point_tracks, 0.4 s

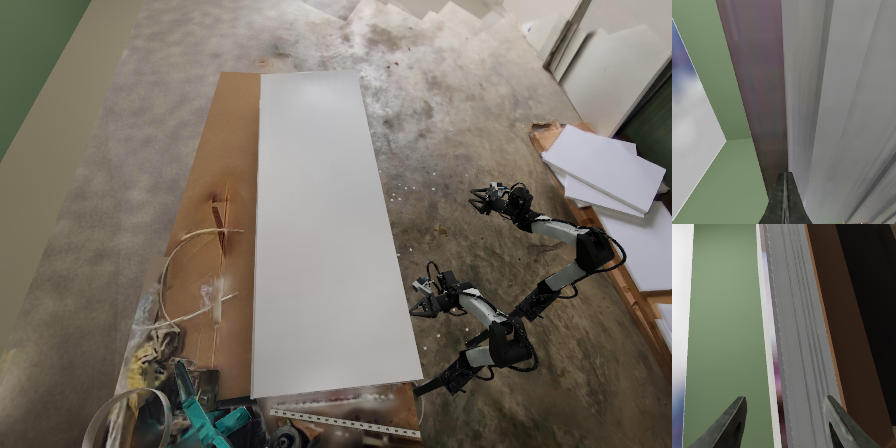R 583 -118 1434, -80 -37 47, 17 61 78, 56. L 274 319 1214, -96 27 -8, 9 55 83, 0. Camera 1402, 0 -52 -85
0: (501.7, 206.0, 1.378)
1: (473.9, 190.2, 1.405)
2: (471.4, 202.1, 1.463)
10: (442.9, 302.6, 1.223)
11: (411.6, 313.1, 1.222)
12: (412.1, 311.3, 1.206)

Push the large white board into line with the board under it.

0: (501.7, 206.0, 1.378)
1: (473.9, 190.2, 1.405)
2: (471.4, 202.2, 1.464)
10: (437.9, 299.9, 1.221)
11: (407.4, 312.7, 1.218)
12: (407.8, 311.0, 1.201)
